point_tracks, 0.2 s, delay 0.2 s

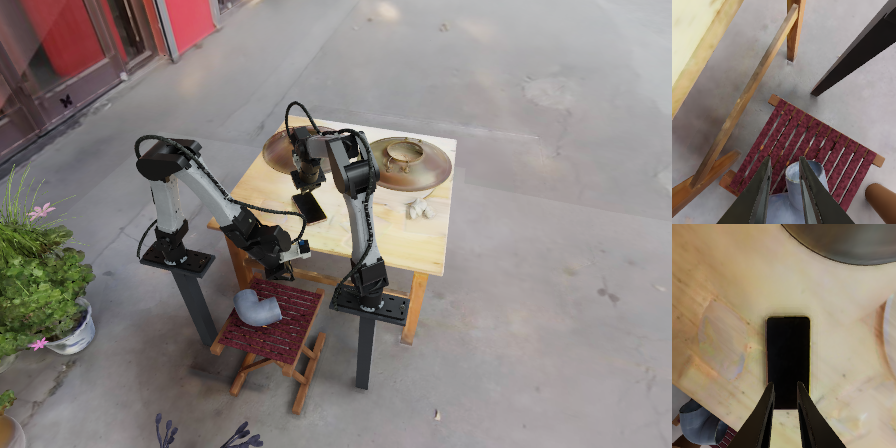R -99 -112 1343, -15 44 89, 91 -28 29, 25. L -137 151 1212, 47 54 70, 23 68 -69, 29. Camera 1408, -1 -73 -69
0: (309.4, 170.2, 1.237)
1: (299.9, 192.0, 1.337)
2: (312.5, 188.5, 1.350)
10: (266.4, 254.8, 1.128)
11: (291.5, 280.7, 1.195)
12: (289.0, 268.2, 1.229)

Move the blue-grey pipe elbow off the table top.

0: (309.4, 170.7, 1.238)
1: (294.9, 193.8, 1.333)
2: (317.4, 187.6, 1.356)
10: (256.2, 253.6, 1.139)
11: (269.8, 292.3, 1.182)
12: (282.0, 269.0, 1.239)
